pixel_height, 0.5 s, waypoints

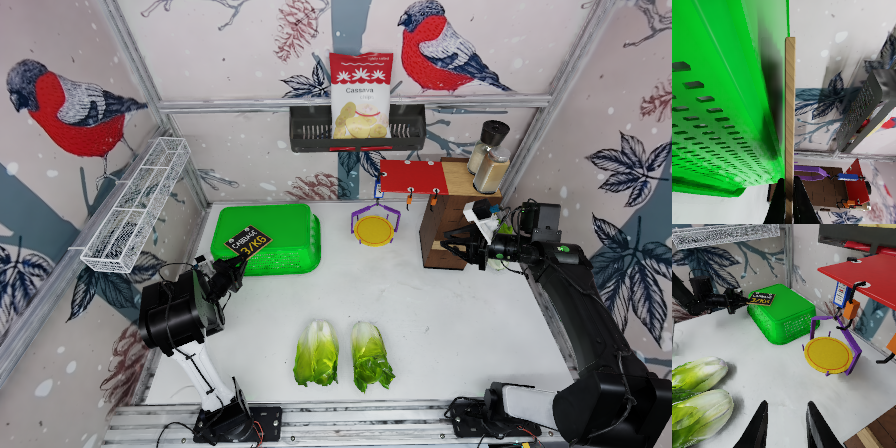R 257 577 450, -84 33 44, 48 6 88, 28. L -284 772 538, 46 10 88, 6 -100 8, 5. Camera 884, -1 75 66, 100 1 0

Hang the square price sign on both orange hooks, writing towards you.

R448240307500500500499 L246254159503507505495
